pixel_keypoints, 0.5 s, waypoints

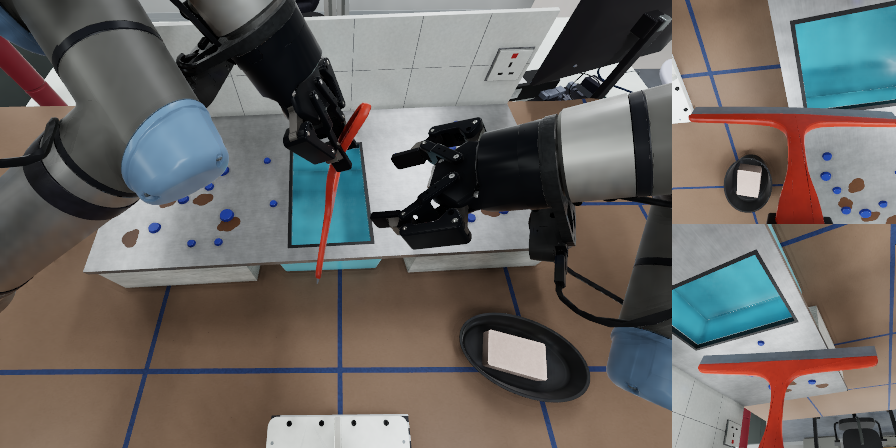R 58 -41 369, -74 6 67, -34 82 -46, 87. L 10 -91 393, 47 52 71, 15 -84 52, 35. Camera 700, -1 -49 -87

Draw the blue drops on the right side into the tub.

R657423500559402497536501503 L459288410522413388518431435
